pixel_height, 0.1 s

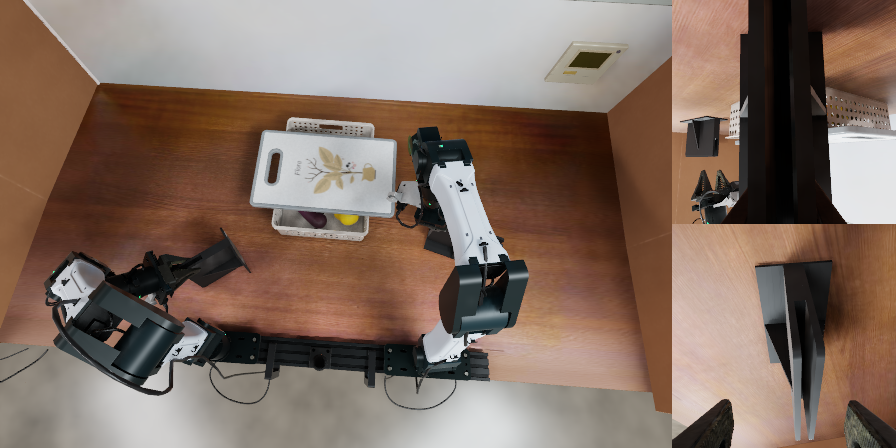R 238 772 289, 33 94 -8, 40 -6 91, 54. L -323 804 183, 67 60 44, -55 1 83, 21. Camera 945, 0 94 33, 100 0 0

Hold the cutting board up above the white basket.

R442212176495494503500 L194263138503493494479
